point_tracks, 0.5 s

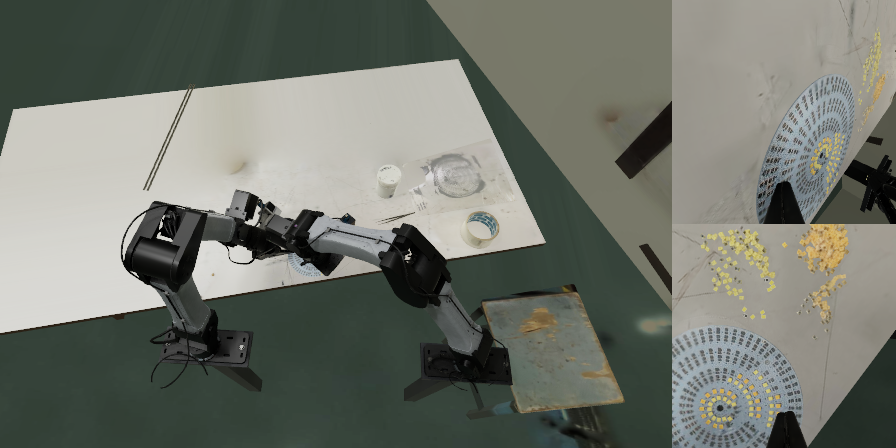R -18 87 1039, 24 22 95, 72 62 -32, 2. L -123 68 1084, 70 28 65, 71 -35 -61, 0. Camera 1000, 2 -48 -88
0: (316.0, 250.5, 0.926)
1: (326.2, 254.8, 1.043)
2: (332.3, 260.3, 1.036)
10: (253.5, 237.7, 1.006)
11: (292.9, 248.0, 1.078)
12: (288.2, 250.3, 1.090)

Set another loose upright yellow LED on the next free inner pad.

0: (316.1, 255.9, 0.940)
1: (326.9, 260.0, 1.056)
2: (332.3, 264.9, 1.049)
10: (253.5, 237.8, 1.006)
11: (293.0, 248.0, 1.078)
12: (288.2, 250.3, 1.091)
